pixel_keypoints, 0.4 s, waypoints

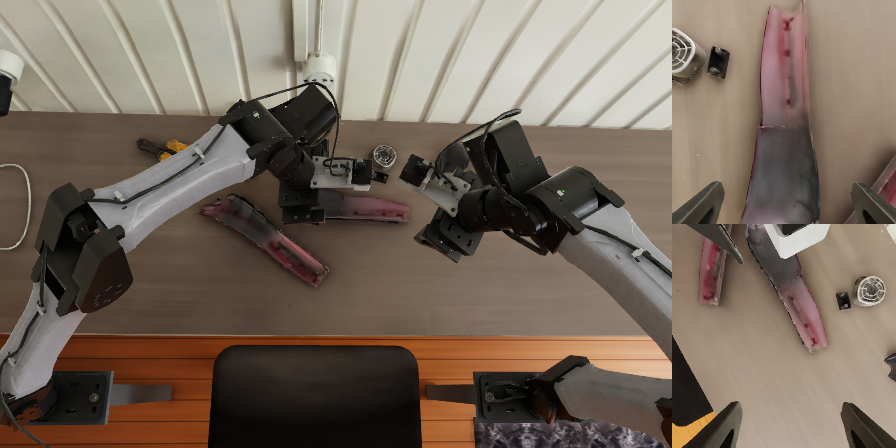R 146 -8 761, -43 9 90, 48 -82 31, 71. L -26 -47 852, 35 33 88, -5 94 -33, 91. Camera 865, 6 -30 -95

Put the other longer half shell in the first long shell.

R541489520490534524525463521 L334432382388527395386420400
